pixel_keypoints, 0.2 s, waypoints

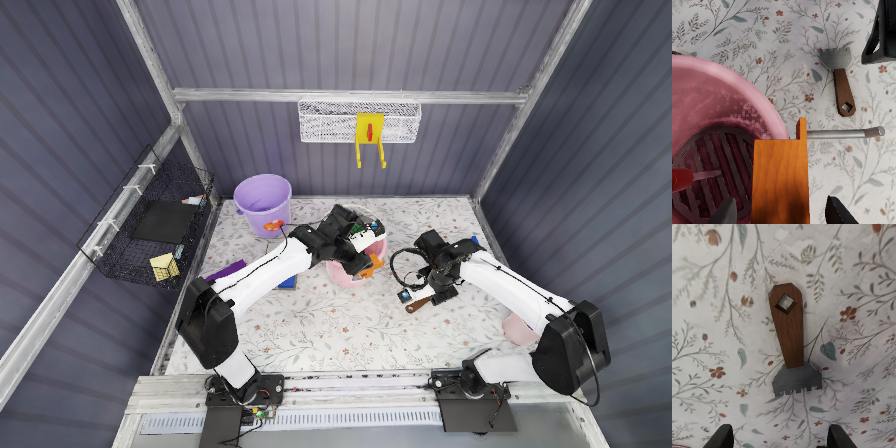R 281 204 816, 6 54 84, -37 -77 52, 51. L 82 96 778, 60 26 75, 43 69 -58, 49. Camera 878, 1 -64 -76

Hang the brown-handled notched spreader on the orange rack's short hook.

R595579525595616522582591517 L504538498536567494522535501
